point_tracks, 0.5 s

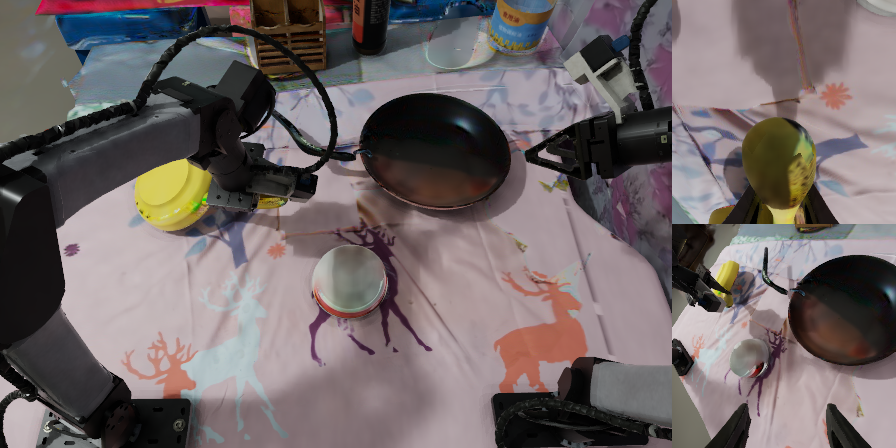R 258 -90 581, -66 2 75, 71 -29 64, 55. L -134 -42 742, 8 33 94, -15 94 -31, 30. Camera 722, 0 -49 -87
0: (661.1, 135.7, 0.492)
1: (532.5, 156.8, 0.557)
2: (558.6, 145.4, 0.605)
10: (228.7, 163.0, 0.629)
11: (247.6, 212.1, 0.735)
12: (254.3, 182.6, 0.750)

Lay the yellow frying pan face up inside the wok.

0: (648.7, 117.1, 0.498)
1: (521.6, 135.3, 0.557)
2: (546.9, 144.1, 0.610)
10: (241.7, 164.2, 0.578)
11: (280.0, 174.6, 0.694)
12: (281.7, 161.0, 0.692)
